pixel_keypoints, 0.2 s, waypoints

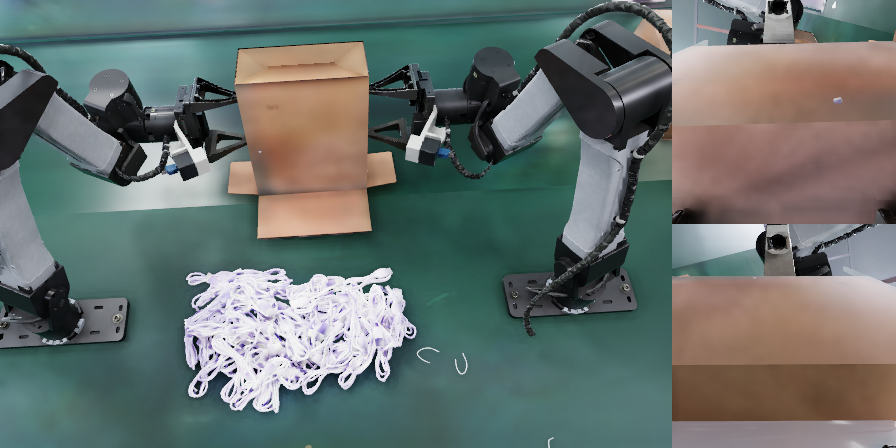R 60 -179 827, -100 6 -1, -3 -60 -80, 86. L -154 -166 829, 100 -6 1, 3 60 80, 85. Camera 809, -2 -43 -90

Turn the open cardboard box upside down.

R606327499532372497532299501 L336351498415385500404307495
